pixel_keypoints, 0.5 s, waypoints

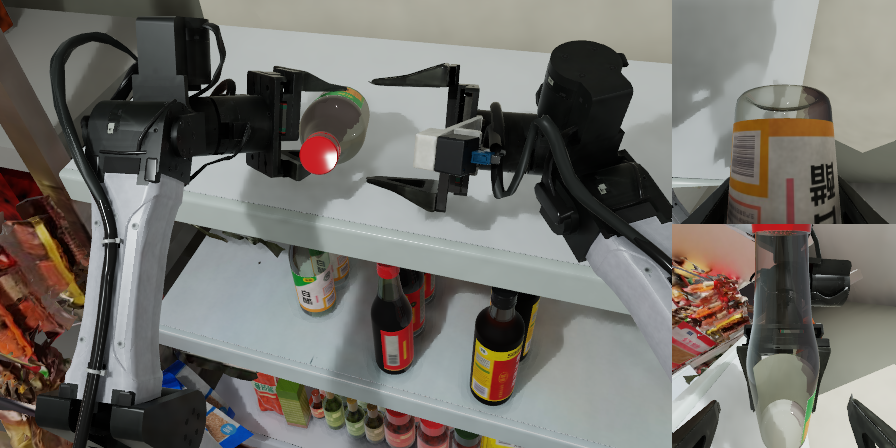R 46 -91 607, -98 -11 18, 5 -95 -30, 92. L -4 -112 671, 84 -13 53, 6 -95 -32, 65. Camera 867, -11 -70 -71

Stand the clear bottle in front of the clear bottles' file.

R622373508499436512505270507 L399354497505319495503379475
